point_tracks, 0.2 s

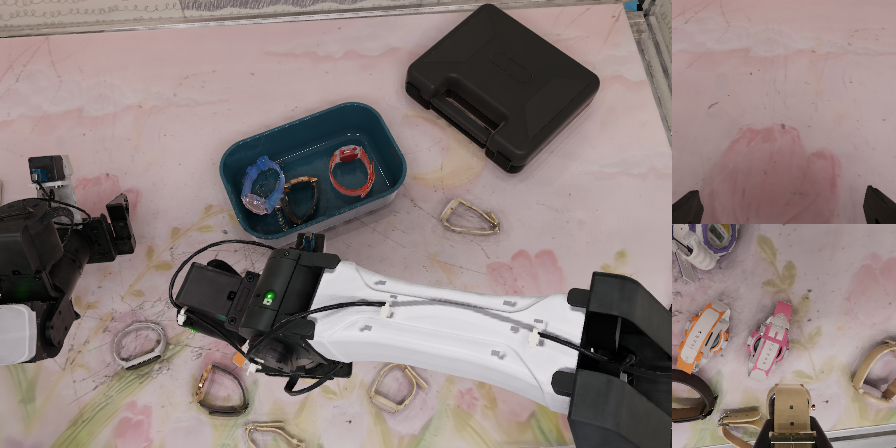R -29 144 709, 4 30 95, 100 5 -6, 14. L -337 -23 848, -6 -55 83, 100 -9 1, 89. Camera 813, -2 -42 -91
0: (299.8, 337.3, 0.594)
1: (295.2, 349.9, 0.710)
2: (325.1, 351.8, 0.708)
10: (60.5, 260.4, 0.748)
11: (127.8, 203.8, 0.849)
12: (47.2, 210.9, 0.847)

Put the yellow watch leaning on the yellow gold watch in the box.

0: (300.2, 336.1, 0.585)
1: (295.5, 349.7, 0.700)
2: (322.4, 350.8, 0.698)
